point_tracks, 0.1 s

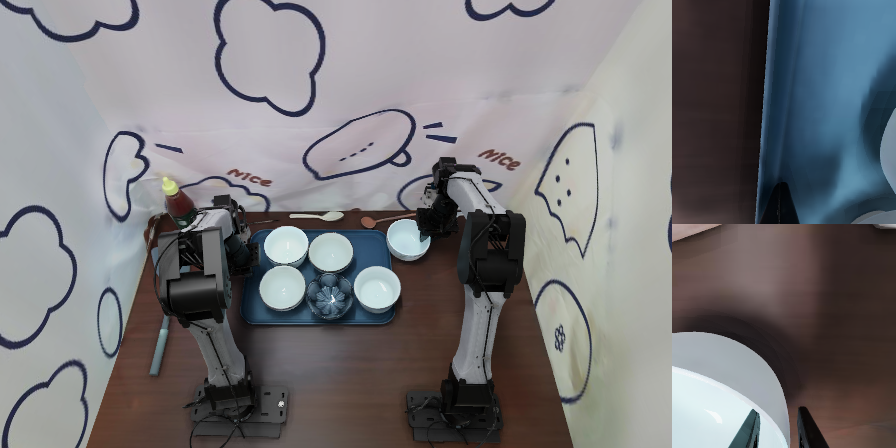R 246 39 1049, -12 58 81, 99 9 9, 26. L -223 128 1012, 15 56 82, 98 -19 -6, 0. Camera 925, 2 -57 -82
0: (442.4, 211.3, 0.952)
1: (418.8, 237.6, 1.046)
2: (435.4, 239.0, 1.051)
10: (233.5, 250.1, 0.915)
11: (254.2, 272.6, 1.012)
12: (246.8, 273.9, 1.013)

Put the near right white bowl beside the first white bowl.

0: (442.4, 211.3, 0.952)
1: (418.5, 237.6, 1.046)
2: (435.7, 239.0, 1.051)
10: (235.4, 251.9, 0.921)
11: (254.2, 274.2, 1.019)
12: (246.8, 275.5, 1.020)
